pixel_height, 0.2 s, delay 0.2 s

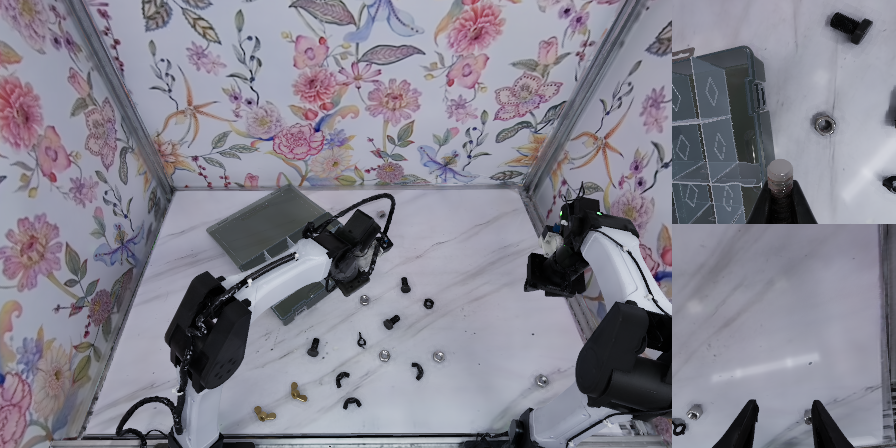R 434 732 430, 0 99 13, 97 3 -25, 41. L 25 758 483, 14 91 39, 54 26 -80, 15. Camera 870, -1 76 64, 100 1 0

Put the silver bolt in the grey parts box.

R538289138500500500499 L333227125514492485486
